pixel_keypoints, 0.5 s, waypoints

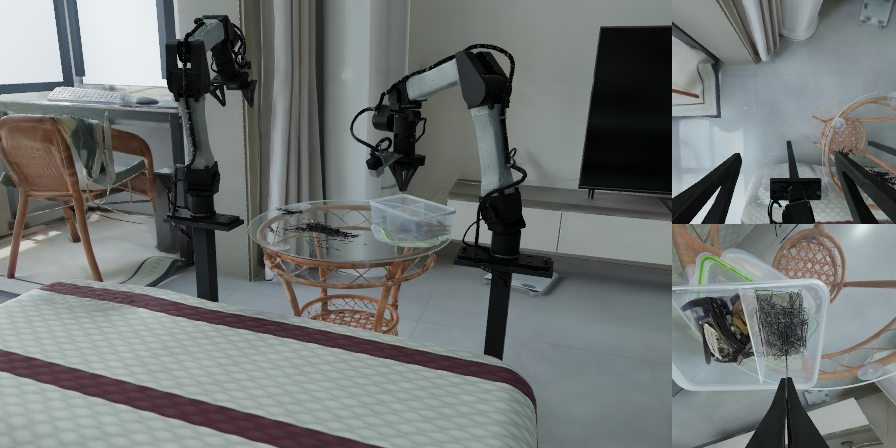R 178 -99 1471, 0 96 29, -55 -24 80, 1. L -304 -373 1696, 16 74 65, 93 10 -35, 94. Camera 447, 1 -96 -29

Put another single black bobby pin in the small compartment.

R567406509567472511564471507 L391266500
